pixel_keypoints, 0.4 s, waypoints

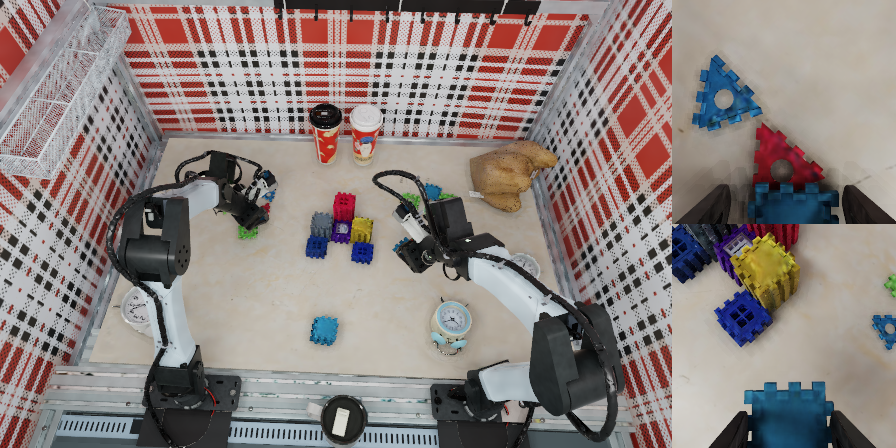R 166 55 957, -37 3 93, 78 -53 33, 49. L -211 -34 1121, 36 17 92, 63 68 -37, 65. Camera 942, 0 -55 -84

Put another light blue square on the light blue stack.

R582580471542606459552575465 L397470502433502499413469503
